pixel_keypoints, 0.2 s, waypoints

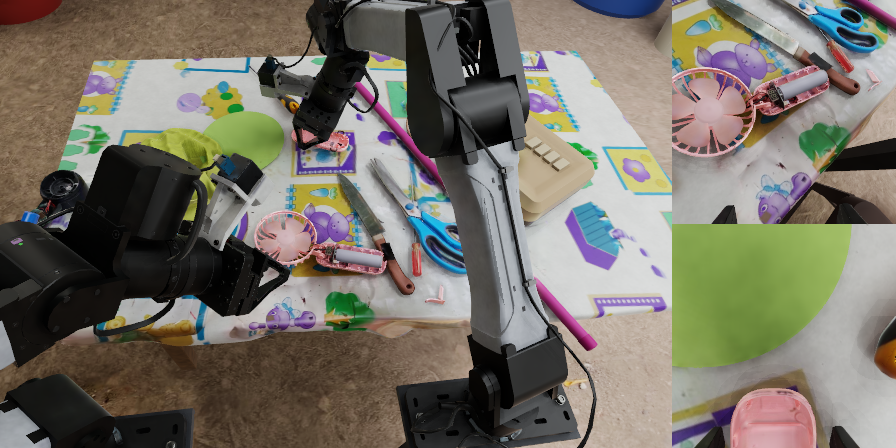R -49 -165 768, -37 44 82, 30 -78 56, 57. L -85 48 499, 55 8 83, 77 35 -54, 55. Camera 556, 6 -57 -82

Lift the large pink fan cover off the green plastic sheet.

R496294500466384503479346498 L341562500452583497407542502
